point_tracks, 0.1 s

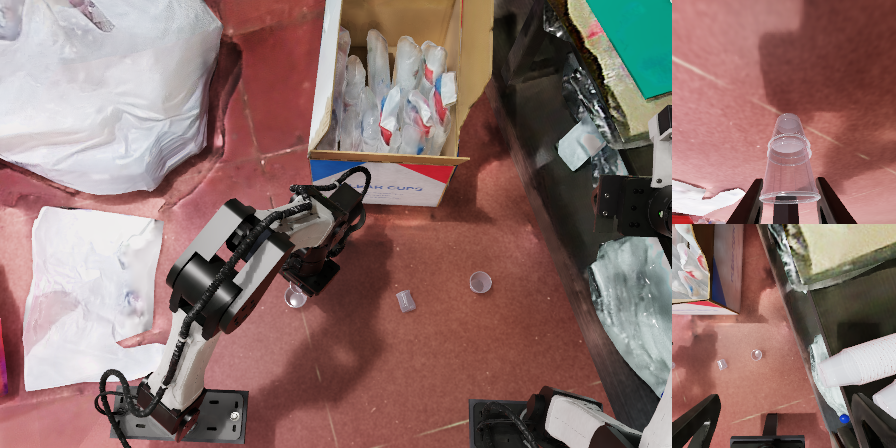R 375 -31 797, 3 -17 98, 100 4 -3, 94. L -64 107 1144, -16 49 86, 79 59 -19, 37. Camera 1211, 0 -30 -96
0: (685.2, 214.0, 0.678)
1: (590.5, 197.3, 0.798)
2: (683.0, 200.8, 0.795)
10: (308.6, 253.4, 1.042)
11: (312.5, 293.2, 1.139)
12: (288.0, 274.0, 1.150)

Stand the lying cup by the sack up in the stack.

0: (685.2, 214.0, 0.678)
1: (590.5, 197.4, 0.798)
2: (683.0, 200.9, 0.795)
10: (305.2, 257.2, 1.037)
11: (304.5, 300.8, 1.129)
12: (280.9, 281.9, 1.139)
